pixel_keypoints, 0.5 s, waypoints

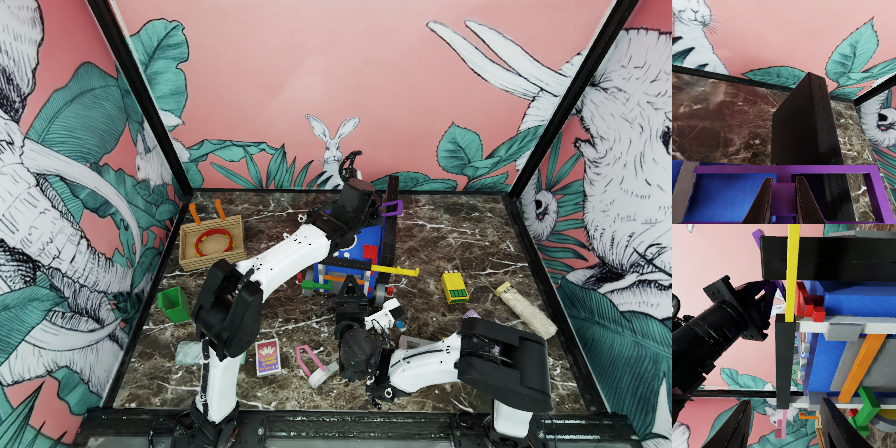R 33 141 783, -1 -77 63, 1 63 77, 49. L 86 -44 892, 38 -27 88, 89 -17 -43, 16. Camera 888, 1 -63 -77

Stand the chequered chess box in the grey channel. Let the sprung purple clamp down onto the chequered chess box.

R516670500515580496514604503 L518494500543473495523479506
